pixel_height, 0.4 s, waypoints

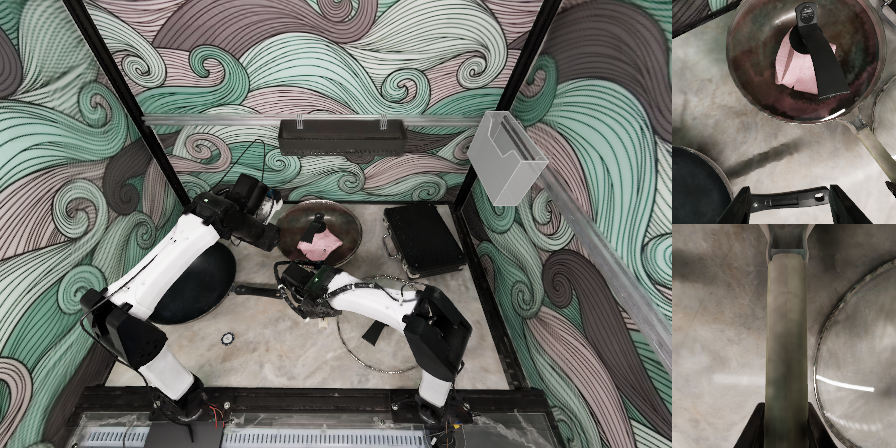R -43 773 355, -1 96 30, 100 -1 9, 26. L -189 616 484, 18 89 43, 90 3 -43, 52. Camera 880, -1 76 65, 100 1 0

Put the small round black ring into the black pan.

R323308107500500500474 L233297160479528513501
